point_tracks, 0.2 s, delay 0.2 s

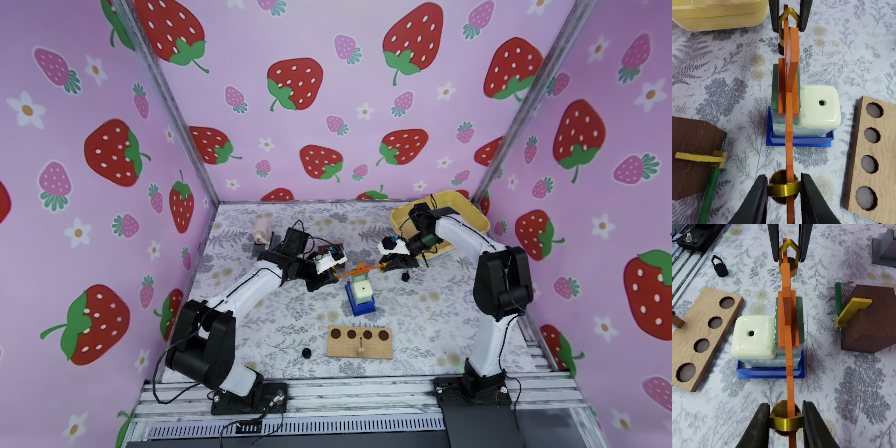R 156 129 883, -74 57 37, -26 -74 62, 23. L -10 161 856, 70 29 65, 27 74 -62, 23. Camera 911, 0 -64 -77
0: (417.5, 244.2, 0.838)
1: (387.9, 270.3, 0.870)
2: (383.0, 259.1, 0.896)
10: (302.4, 269.1, 0.778)
11: (334.7, 282.4, 0.843)
12: (331.1, 270.6, 0.869)

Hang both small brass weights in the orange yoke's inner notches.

0: (412.0, 245.0, 0.836)
1: (381.9, 269.7, 0.870)
2: (378.2, 261.2, 0.890)
10: (309.1, 267.8, 0.781)
11: (340.2, 279.6, 0.849)
12: (337.4, 270.9, 0.869)
